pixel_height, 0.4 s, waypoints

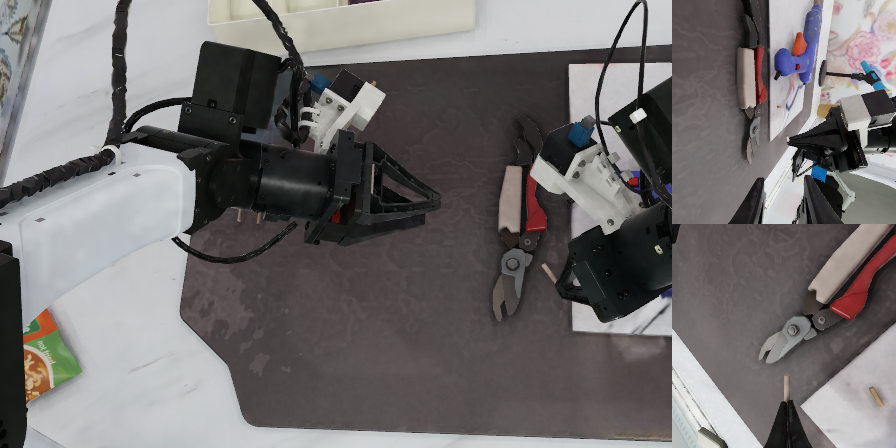R 80 657 219, -53 85 4, 75 45 49, 2. L -42 617 284, 90 44 -7, 44 -90 -3, 28. Camera 719, -17 90 40, 98 18 0

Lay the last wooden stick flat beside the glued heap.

R508275083488536531498 L419207102500500500501
